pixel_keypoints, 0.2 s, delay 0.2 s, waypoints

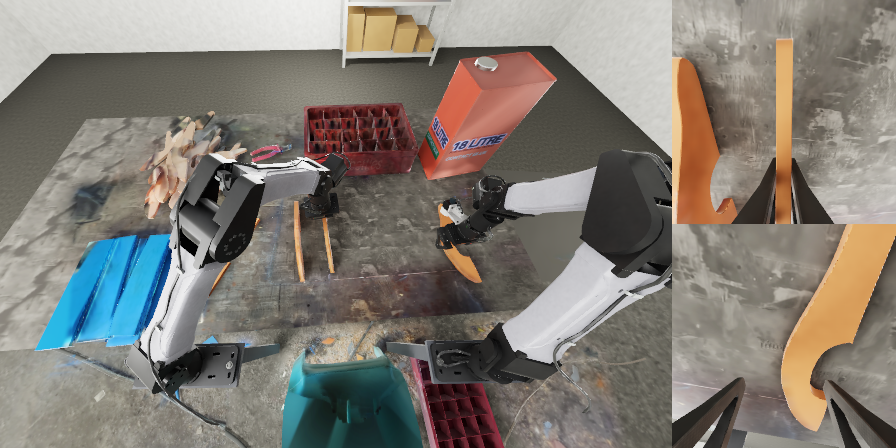R 370 60 696, -7 45 89, 97 -16 16, 81. L -39 -27 724, 5 35 94, 99 -15 0, 12. Camera 683, 2 -46 -89

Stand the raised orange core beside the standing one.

R636508520600536519630527513 L480469510486495506480495504
